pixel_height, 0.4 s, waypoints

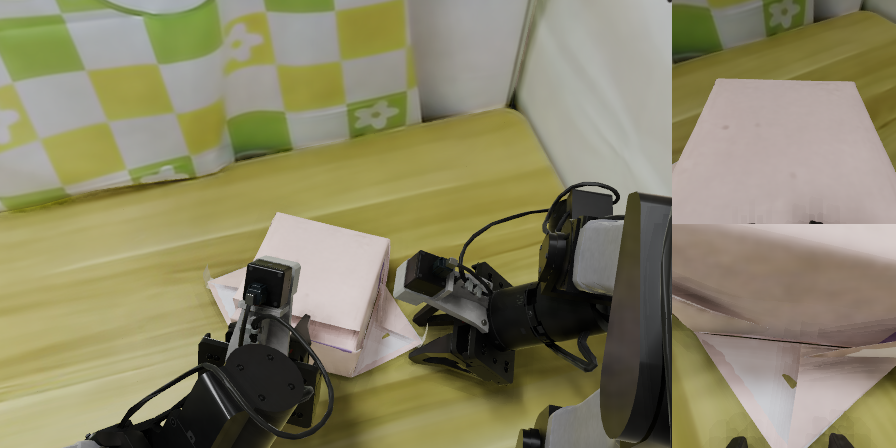R 89 712 357, -73 67 15, 18 -2 98, 39. L -43 640 334, 27 41 87, 96 -3 -28, 24. Camera 726, 0 82 57, 100 0 0

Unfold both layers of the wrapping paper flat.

R433335021496512498492 L284339074501501504499
